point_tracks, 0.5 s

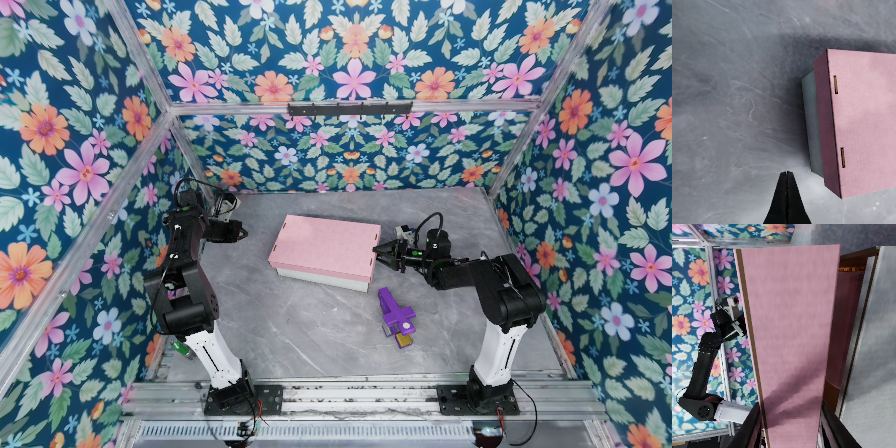R 131 91 923, -96 -9 27, 16 62 77, 40. L -293 31 939, 48 11 87, 88 1 -48, 0. Camera 910, -2 -61 -79
0: (417.3, 257.9, 0.890)
1: (377.3, 247.8, 0.900)
2: (378.2, 258.2, 0.947)
10: (212.0, 230.1, 0.835)
11: (246.1, 233.7, 0.934)
12: (241.6, 233.5, 0.944)

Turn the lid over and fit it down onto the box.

0: (418.6, 259.2, 0.906)
1: (379.4, 249.5, 0.915)
2: (379.6, 259.0, 0.956)
10: (212.0, 230.2, 0.835)
11: (246.1, 233.7, 0.935)
12: (241.6, 233.5, 0.944)
